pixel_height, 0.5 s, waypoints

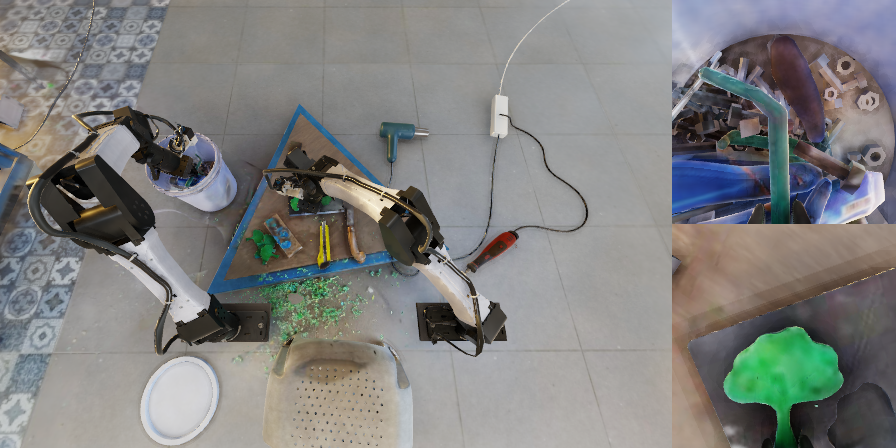R -93 719 305, -27 96 6, 24 0 97, 11. L -462 664 394, 9 97 22, 95 -2 -30, 11. Camera 799, 0 95 31, 100 0 0

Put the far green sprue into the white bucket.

R307204085500500501489 L192172135500500500489
